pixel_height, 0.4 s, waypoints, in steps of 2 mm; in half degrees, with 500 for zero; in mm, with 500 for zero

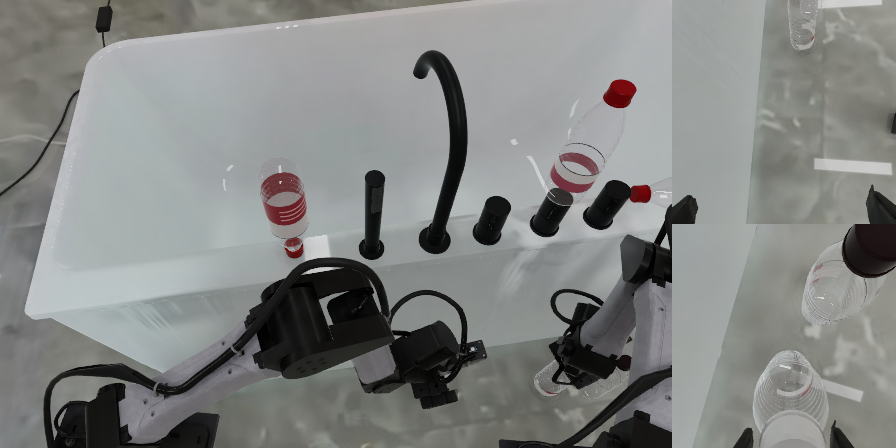R 494 1065 336, 38 90 19, 39 3 -92, 38. L 173 907 284, 58 78 23, 19 14 -97, 91. Camera 1285, -3 83 56, 100 4 0

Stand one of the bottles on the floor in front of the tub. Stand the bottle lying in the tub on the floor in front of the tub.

R573372103496499499490 L444366189500500500500
